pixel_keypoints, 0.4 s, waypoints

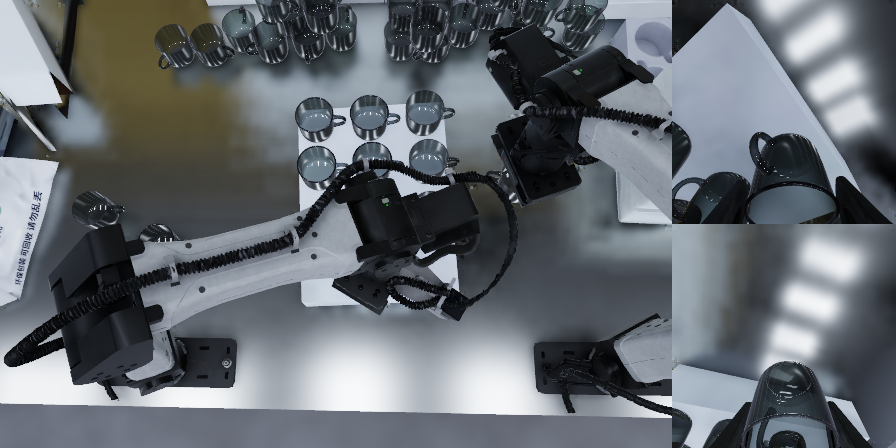R 243 -60 764, 7 26 96, 31 91 -27, 51. L 56 61 760, 7 25 97, -53 83 -17, 63. Camera 851, -7 -25 -96

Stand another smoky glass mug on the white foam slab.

R711373428665404437701456442 L540536466524604471556526471
